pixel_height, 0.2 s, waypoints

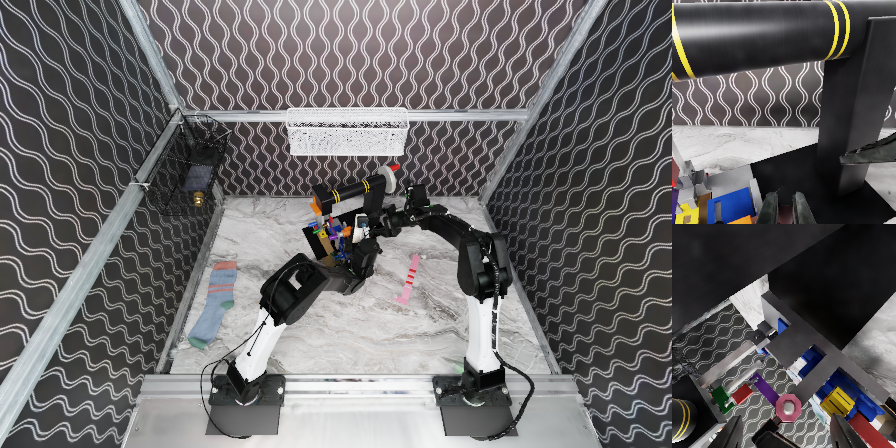R 127 771 624, -81 53 26, 30 74 -60, 52. L 68 754 596, -8 9 99, 100 4 7, 10. Camera 900, 0 78 63, 100 0 0

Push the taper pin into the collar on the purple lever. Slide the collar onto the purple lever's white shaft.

R372224129500500500501 L356228141501500499490
